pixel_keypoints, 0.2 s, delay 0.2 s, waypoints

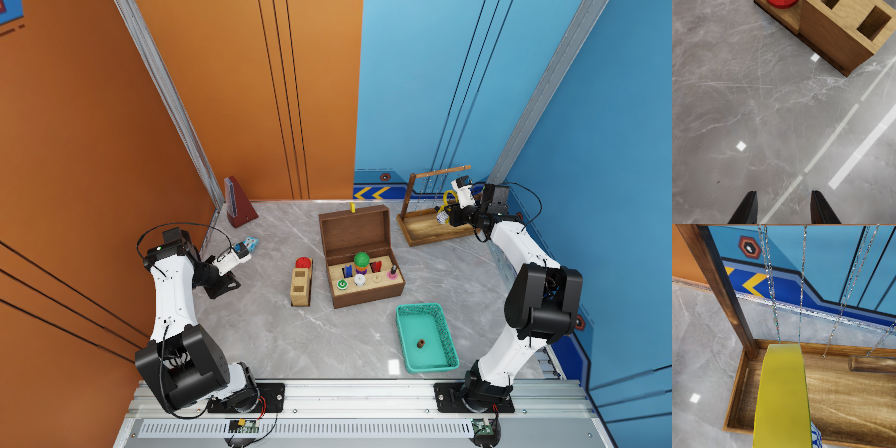R 382 -52 934, -28 -23 93, 94 -24 22, 10. L -292 165 788, 34 34 88, 64 60 -48, 31. Camera 879, -1 -65 -76

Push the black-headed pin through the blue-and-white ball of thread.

R631487566607475561612473557 L366577494402601490393579497
